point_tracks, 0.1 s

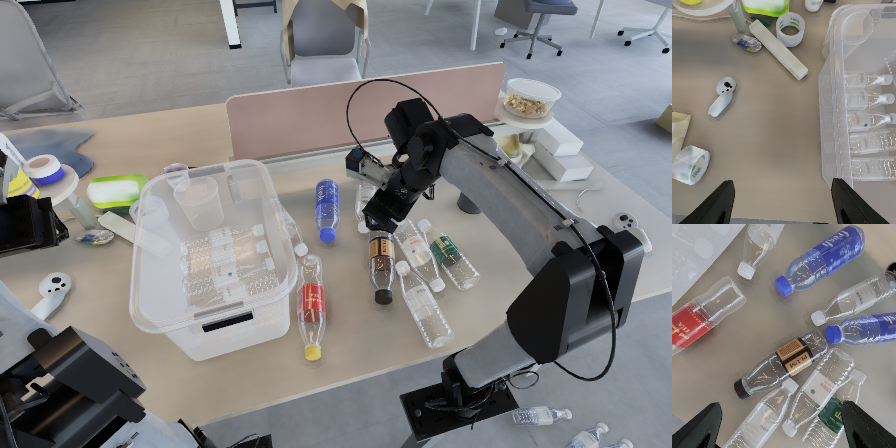R 92 -28 677, -28 37 89, 54 -71 46, 87. L -440 21 494, -17 18 97, 95 -24 21, 70. Camera 719, 0 -67 -74
0: (410.4, 181.2, 0.570)
1: (368.9, 228.8, 0.652)
2: (394.4, 192.2, 0.701)
10: (-39.0, 223.1, 0.378)
11: (69.4, 230.7, 0.504)
12: (-0.4, 246.1, 0.485)

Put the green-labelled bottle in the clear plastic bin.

0: (439.0, 193.8, 0.619)
1: (394.4, 233.3, 0.704)
2: (425.4, 205.5, 0.749)
10: (-39.0, 223.1, 0.378)
11: (69.5, 230.7, 0.504)
12: (-0.6, 246.0, 0.485)
